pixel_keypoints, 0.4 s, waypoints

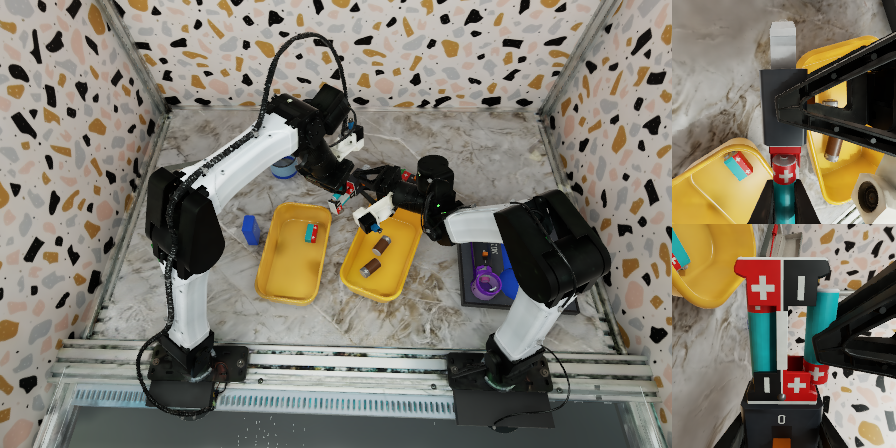R 57 -93 862, -82 -30 49, -22 -62 -75, 44. L 8 -76 824, 35 42 84, 76 39 -52, 13. Camera 842, -2 -50 -87

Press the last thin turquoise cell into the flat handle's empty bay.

R573452486526438477522415485 L485413523507465522500460514
